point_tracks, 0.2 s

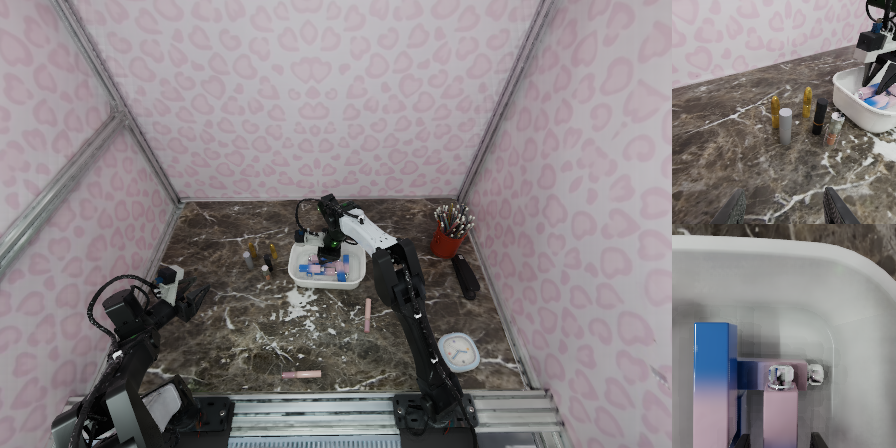R -45 110 1000, -34 59 73, 5 -77 64, 36. L -375 166 818, 48 -47 74, 87 37 -33, 49. Camera 885, 1 -64 -77
0: (334.7, 237.0, 0.912)
1: (321.8, 264.1, 0.982)
2: (323.1, 250.1, 1.018)
10: (159.1, 315.1, 0.730)
11: (208.3, 289.9, 0.807)
12: (190.2, 279.1, 0.830)

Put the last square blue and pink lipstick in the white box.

0: (335.0, 235.1, 0.904)
1: (322.0, 262.7, 0.973)
2: (323.3, 248.3, 1.010)
10: (159.1, 315.1, 0.730)
11: (208.4, 290.0, 0.807)
12: (190.1, 279.0, 0.830)
